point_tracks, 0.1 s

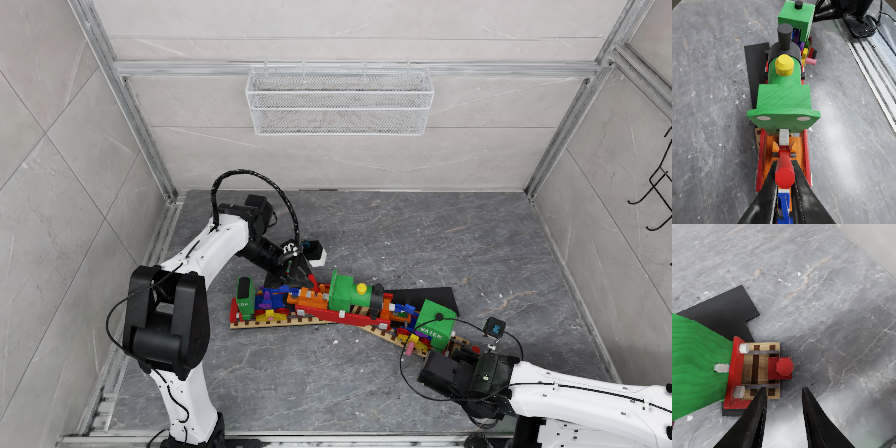R 295 288 809, 32 -3 95, 89 34 -29, 33. L -60 127 845, 71 53 46, -16 76 -63, 12. Camera 888, 1 -64 -77
0: (476.2, 383.3, 0.695)
1: (462.0, 353.8, 0.817)
2: (487.0, 364.9, 0.801)
10: (265.9, 254.4, 0.789)
11: (307.4, 287.3, 0.835)
12: (310.4, 274.9, 0.855)

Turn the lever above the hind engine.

0: (476.3, 383.4, 0.695)
1: (462.0, 353.8, 0.817)
2: (487.3, 365.1, 0.801)
10: (259.7, 258.0, 0.808)
11: (306.5, 285.0, 0.842)
12: (308.5, 277.3, 0.854)
